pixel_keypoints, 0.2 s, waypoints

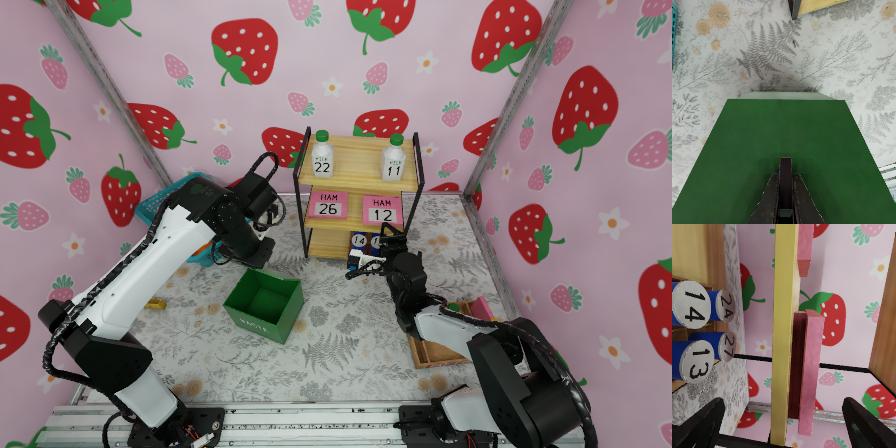R 131 37 762, -13 -68 72, -3 -73 -69, 83. L -177 88 644, 6 50 86, 94 28 -22, 9. Camera 791, 0 -63 -77

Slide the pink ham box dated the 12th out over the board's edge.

R559559509544529511549485505 L405522500428559501419555499
